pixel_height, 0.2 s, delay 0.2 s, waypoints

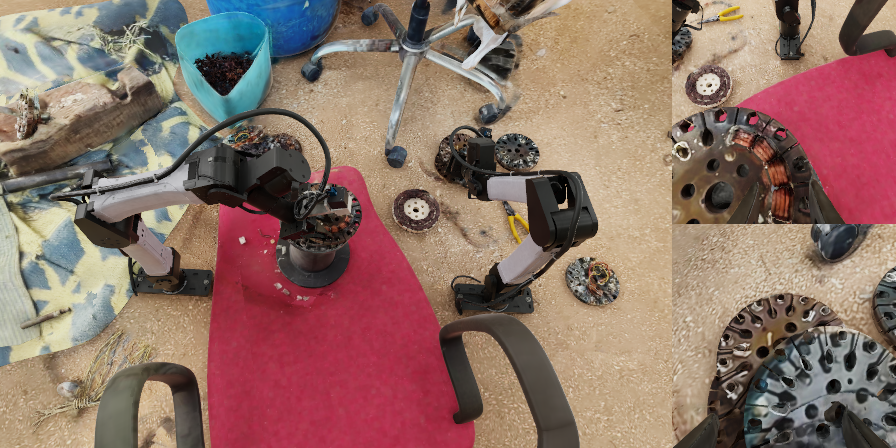R 385 975 673, 11 64 76, 97 9 -22, 75. L -15 708 330, 68 73 -7, -8 -2 -100, 30. Camera 1043, 0 90 43, 100 0 0

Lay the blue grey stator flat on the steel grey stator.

R464163050499500507501 L323229326505501498499
